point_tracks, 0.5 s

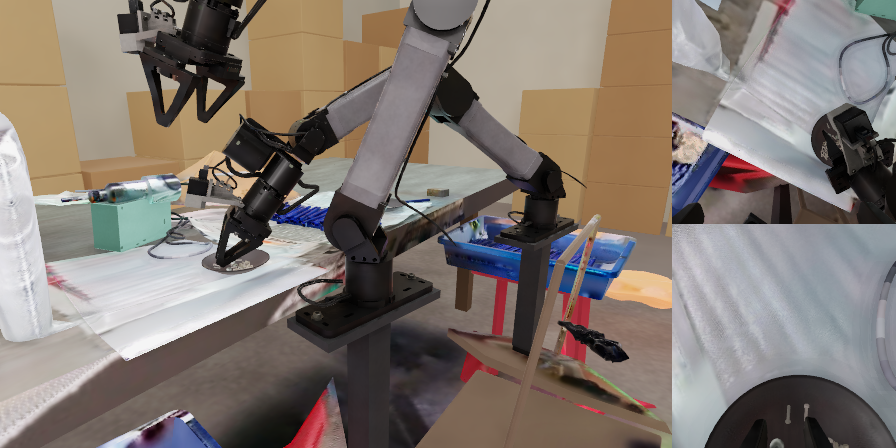R -190 53 721, -59 80 5, -26 -25 93, 24. L -197 -145 565, -38 86 34, 23 -27 93, 92. Camera 267, -2 -96 -27
0: (264.8, 198.1, 0.715)
1: (223.1, 260.2, 0.701)
2: (222.7, 251.8, 0.742)
10: (211.5, 20.1, 0.523)
11: (207.3, 112.2, 0.617)
12: (159.2, 114.9, 0.512)

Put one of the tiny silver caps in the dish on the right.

0: (276.9, 156.3, 0.714)
1: (231.3, 214.8, 0.697)
2: (230.4, 208.7, 0.739)
10: (211.6, 20.0, 0.523)
11: (207.3, 112.1, 0.617)
12: (159.2, 114.7, 0.512)
